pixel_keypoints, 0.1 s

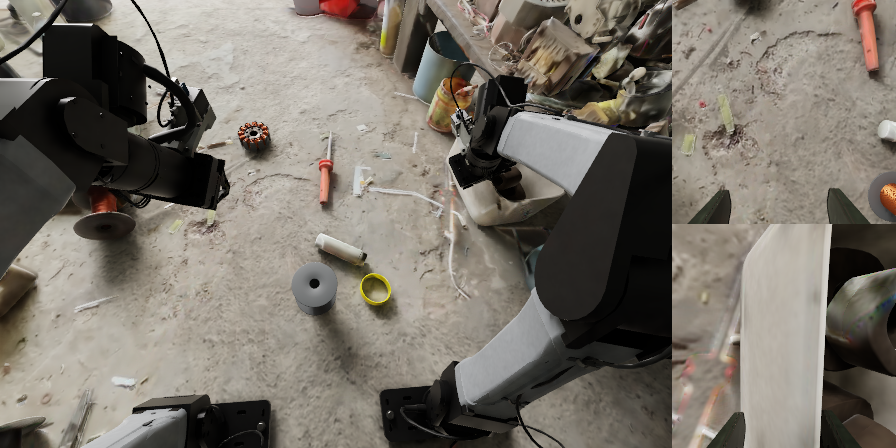R 309 -114 604, 36 6 93, 87 -38 -32, 45. L -199 -59 424, 6 2 100, 98 18 -7, 56. Camera 550, 3 -49 -87

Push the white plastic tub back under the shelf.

R647388460622422471656402465 L315418500397450499348437500
